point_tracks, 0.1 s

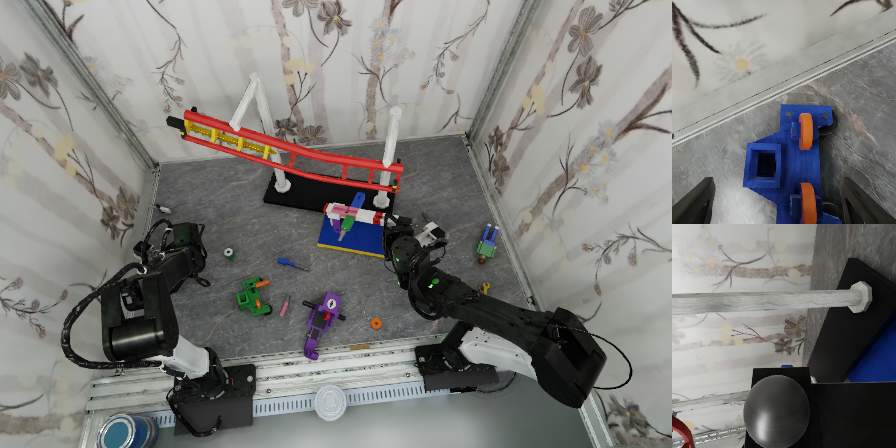R 134 -8 886, -16 -70 69, 9 69 72, 19. L -480 148 975, -70 28 66, 31 -71 63, 84. Camera 961, -2 -51 -86
0: (402.6, 257.4, 0.803)
1: (389.0, 215.4, 0.872)
2: (388.7, 226.3, 0.900)
10: (181.5, 268.5, 0.896)
11: (174.9, 262.3, 1.008)
12: (151.8, 292.7, 0.942)

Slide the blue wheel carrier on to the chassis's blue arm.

0: (402.6, 257.5, 0.803)
1: (389.0, 217.6, 0.878)
2: (388.8, 224.2, 0.895)
10: (180.7, 269.2, 0.909)
11: (174.9, 263.1, 1.021)
12: (151.1, 292.9, 0.954)
